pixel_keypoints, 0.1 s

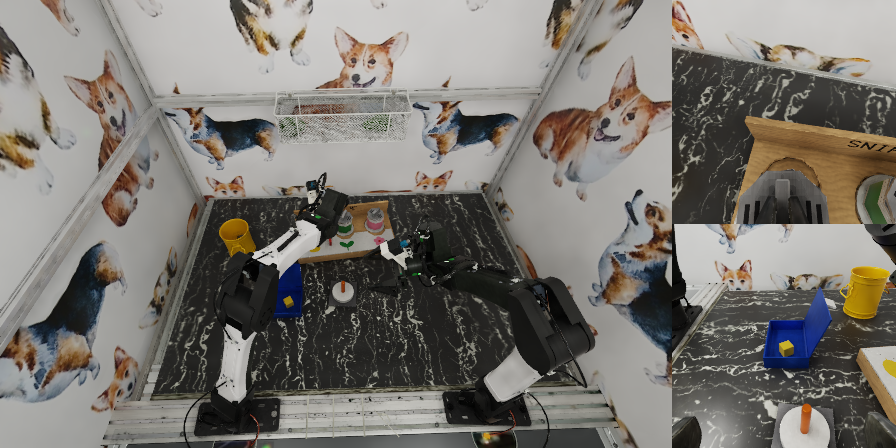R 91 128 810, -97 19 14, -6 -77 63, 90. L -75 -30 965, -29 -22 93, 95 -22 24, 8. Camera 878, -1 -64 -77

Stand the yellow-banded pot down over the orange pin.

R579560500537601496531544503 L478507425486488433479486440
